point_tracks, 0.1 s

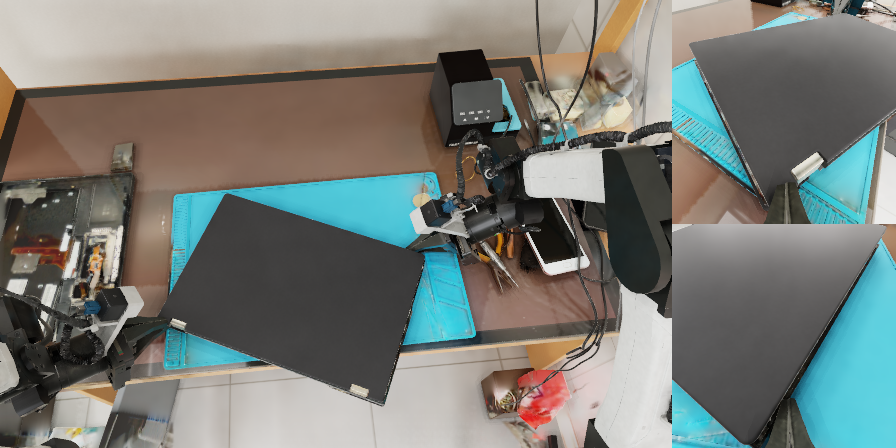R 121 41 771, -84 40 37, -24 -88 41, 0. L -249 144 702, 75 -26 61, 60 67 -44, 0. Camera 718, 0 -49 -87
0: (485.0, 218.9, 0.728)
1: (414.8, 255.5, 0.767)
2: (410.9, 244.1, 0.776)
10: (73.6, 360.4, 0.629)
11: (166.3, 329.4, 0.698)
12: (160.2, 318.8, 0.707)

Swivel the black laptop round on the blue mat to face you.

0: (487.8, 239.1, 0.710)
1: (416.7, 278.6, 0.745)
2: (412.4, 267.0, 0.754)
10: (70.6, 337.2, 0.638)
11: (161.8, 307.5, 0.708)
12: (155.5, 296.8, 0.716)
